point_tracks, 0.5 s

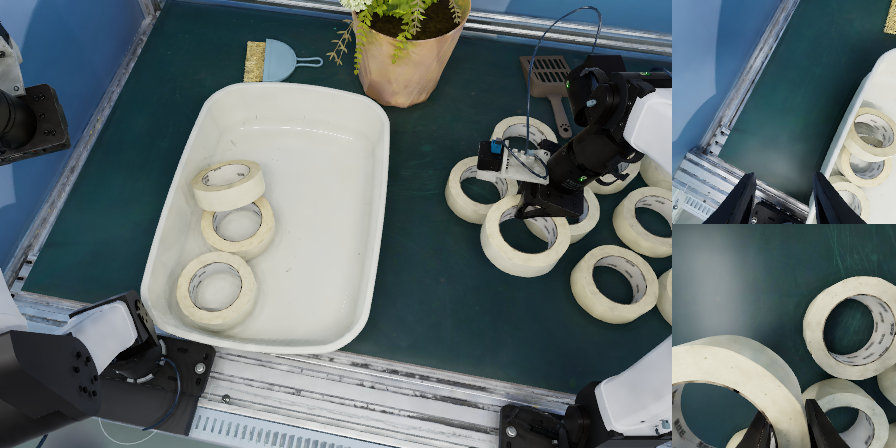R 275 -27 733, -26 42 87, 24 -84 48, 22. L -355 -104 607, -14 0 99, 95 -28 14, 42. Camera 746, 0 -47 -88
0: (578.8, 162.7, 0.629)
1: (522.1, 217.4, 0.723)
2: (523.9, 193.7, 0.743)
10: (-9.4, 116.7, 0.488)
11: (70.1, 131.7, 0.611)
12: (17.3, 144.7, 0.603)

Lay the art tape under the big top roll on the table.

0: (581.4, 174.1, 0.651)
1: (523.7, 219.1, 0.749)
2: (523.9, 207.9, 0.759)
10: (-9.2, 116.8, 0.488)
11: (70.2, 131.8, 0.612)
12: (17.7, 144.7, 0.603)
